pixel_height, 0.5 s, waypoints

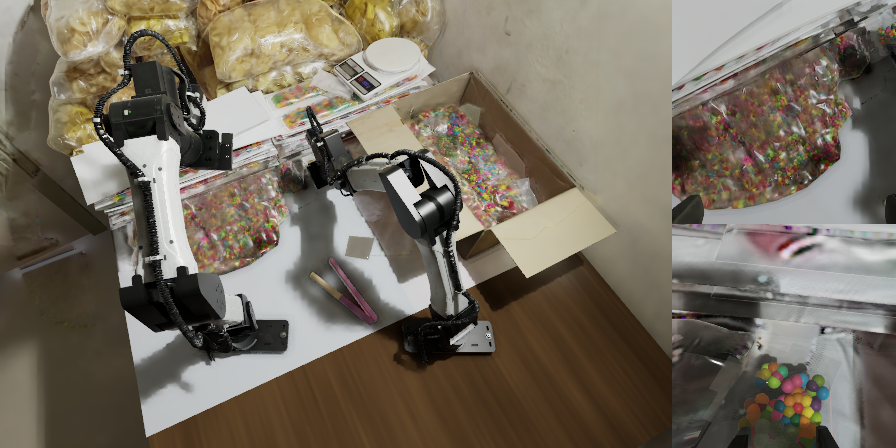R -58 861 654, -35 70 62, 86 -1 51, 33. L -264 590 474, 0 89 46, 100 1 -1, 94. Camera 896, -1 88 48, 100 1 0

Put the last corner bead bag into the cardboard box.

R341145197507515504495 L205158306
